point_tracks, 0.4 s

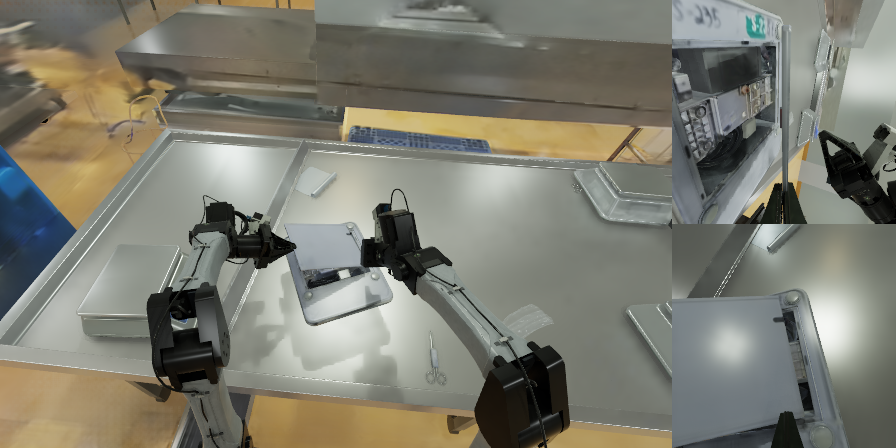R 87 62 794, -28 -6 96, 96 2 28, 0. L -116 60 802, 87 4 48, 36 -73 -58, 4. Camera 851, 2 -67 -74
0: (390.6, 255.3, 0.679)
1: (366.2, 248.0, 0.791)
2: (373.4, 248.0, 0.797)
10: (244.4, 246.6, 0.744)
11: (292.7, 243.8, 0.795)
12: (290.2, 250.1, 0.809)

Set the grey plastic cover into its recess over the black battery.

0: (388.1, 256.4, 0.690)
1: (365.3, 249.7, 0.803)
2: (372.5, 249.8, 0.809)
10: (244.1, 246.3, 0.745)
11: (292.4, 243.5, 0.795)
12: (290.4, 248.8, 0.807)
